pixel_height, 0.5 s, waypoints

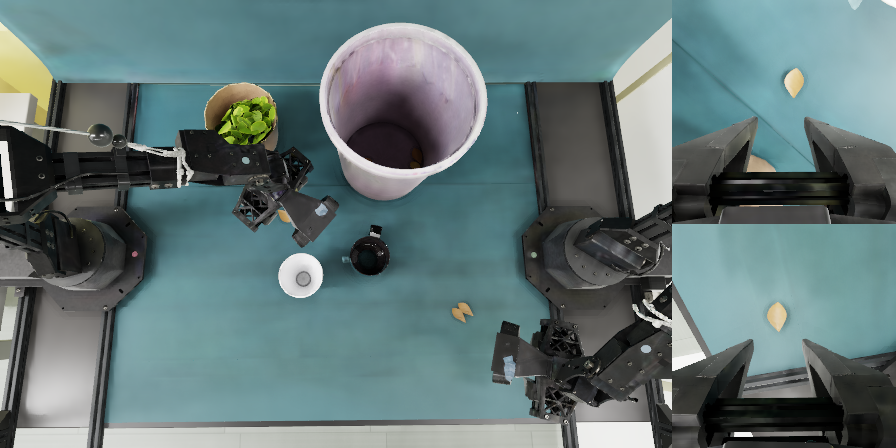R 344 774 -80, -3 100 -4, 24 4 97, 39. L -96 768 217, 5 100 2, -66 5 -75, 39. Camera 848, 1 98 22, 100 -1 0

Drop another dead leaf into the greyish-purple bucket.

R529367053504500497501 L281207056498506506502
